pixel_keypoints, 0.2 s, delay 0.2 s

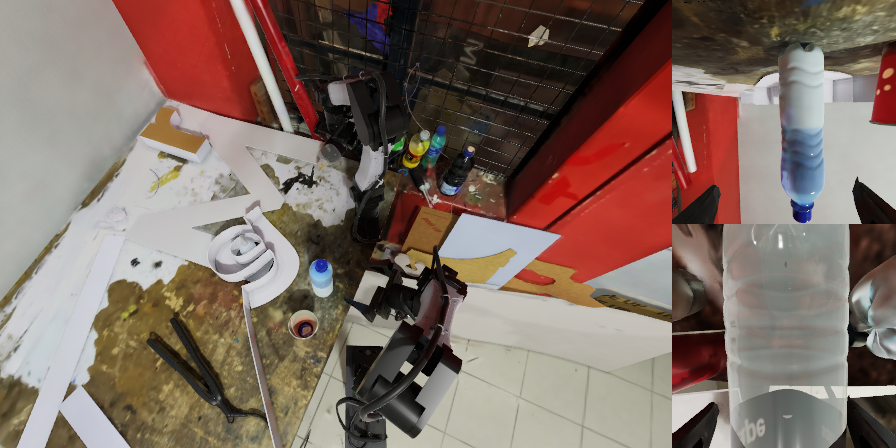R 7 -272 1090, 7 28 96, 91 37 -18, 91. L 53 140 782, -83 -20 51, -44 80 -40, 92. Camera 895, 0 -44 -90

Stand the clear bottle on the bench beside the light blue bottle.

R499348507493374503512385509 L570612500511621498533556502
